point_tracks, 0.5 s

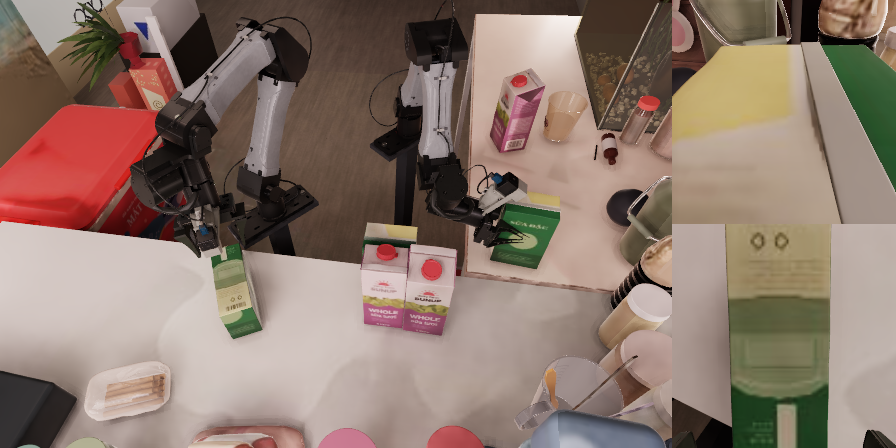R -225 41 839, 17 84 51, -95 27 -13, 86. L 374 6 854, 95 30 -12, -31 74 -60, 55. Camera 781, -8 -64 -77
0: (199.9, 190.8, 0.777)
1: (246.9, 237.8, 0.846)
2: (193.2, 252.8, 0.832)
10: (465.5, 209.5, 0.869)
11: (524.2, 241.8, 0.832)
12: (526.0, 213.5, 0.877)

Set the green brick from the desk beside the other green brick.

0: (200.0, 190.7, 0.777)
1: (247.0, 237.7, 0.845)
2: (193.2, 252.7, 0.832)
10: (453.6, 206.3, 0.875)
11: (510.8, 244.3, 0.828)
12: (514.4, 205.2, 0.891)
